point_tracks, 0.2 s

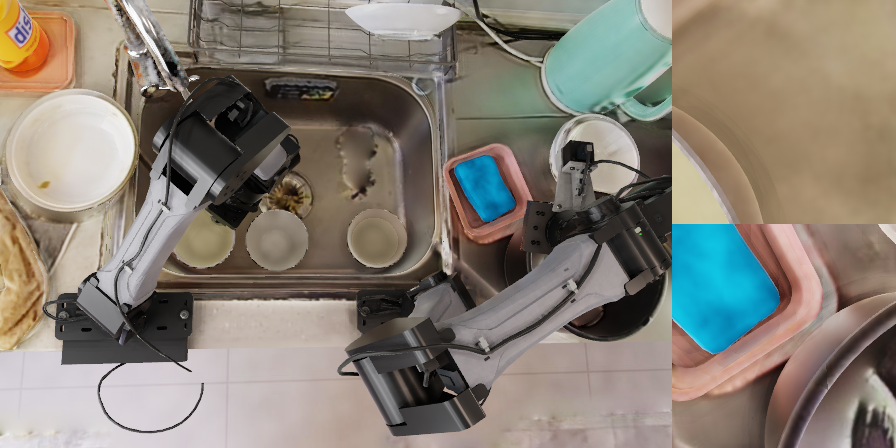R 302 -1 729, 8 -12 99, 99 11 -7, 48. L -226 -24 1006, -50 28 82, 42 -75 51, 39. Camera 1049, 12 -18 -98
0: (578.4, 235.5, 0.611)
1: (521.6, 220.7, 0.732)
2: (569.9, 226.0, 0.727)
10: (243.1, 192.1, 0.907)
11: (230.1, 201.3, 1.021)
12: (214.1, 223.2, 0.991)

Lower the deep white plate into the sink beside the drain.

0: (575.6, 238.5, 0.613)
1: (517.8, 226.8, 0.734)
2: (564.8, 233.6, 0.731)
10: (240.0, 194.5, 0.908)
11: (224.9, 204.0, 1.019)
12: (208.5, 225.9, 0.987)
